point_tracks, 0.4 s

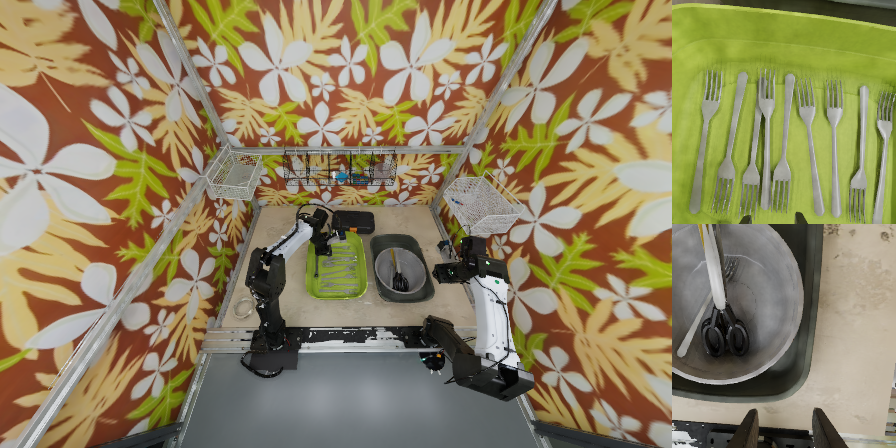R 399 193 727, -3 31 95, 100 -7 6, 35. L -32 132 887, 37 56 74, 13 76 -64, 28. Camera 893, 0 -63 -78
0: (459.5, 271.8, 0.613)
1: (432.4, 274.6, 0.726)
2: (445.9, 273.4, 0.729)
10: (317.9, 239.2, 0.798)
11: (329.8, 256.4, 0.871)
12: (328.7, 247.7, 0.902)

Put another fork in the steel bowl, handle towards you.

0: (459.5, 271.8, 0.614)
1: (432.3, 274.7, 0.726)
2: (445.8, 273.4, 0.729)
10: (321.1, 255.6, 0.756)
11: (333.0, 272.4, 0.829)
12: (331.9, 262.9, 0.860)
